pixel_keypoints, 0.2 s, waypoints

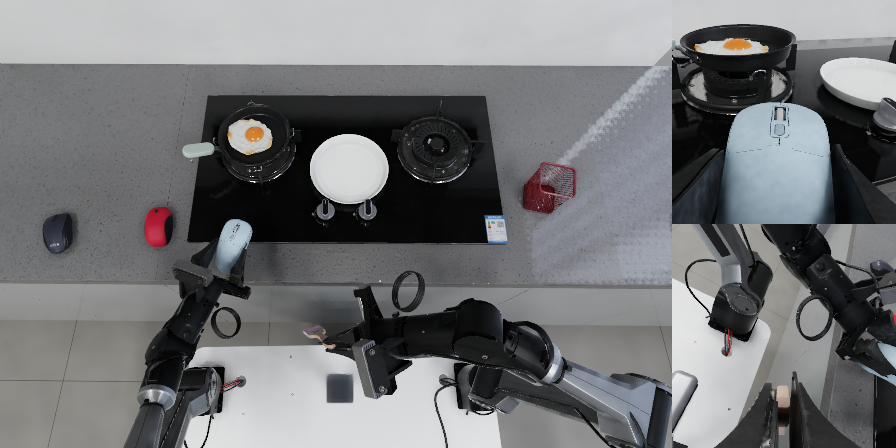R -3 181 636, -83 21 51, -26 -97 -1, 5. L -213 50 838, 33 -78 52, 94 33 -11, 55. Camera 893, -1 -36 -93

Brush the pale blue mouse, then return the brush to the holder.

R570670499499688499496669499 L375617492421552490407538487
